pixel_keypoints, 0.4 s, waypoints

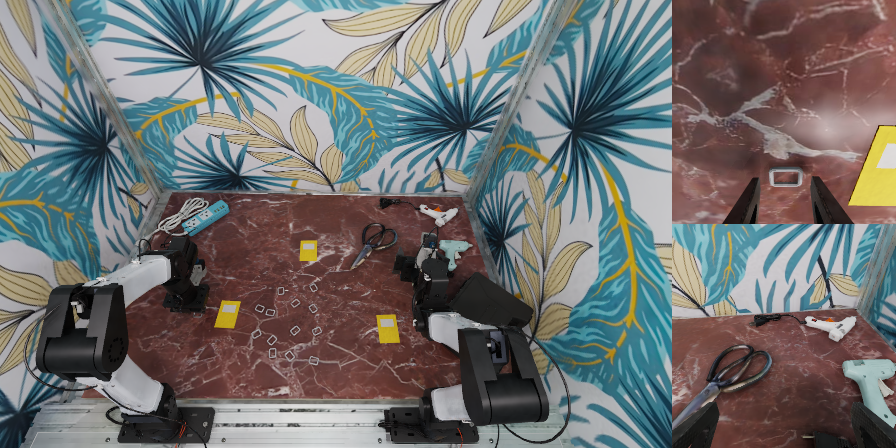R 228 79 908, 7 -56 82, 100 9 -2, 92. L -389 238 904, -3 63 78, 100 3 2, 35. Camera 882, 2 -63 -77

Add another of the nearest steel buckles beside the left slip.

R587588500 L360595423383626433369616445
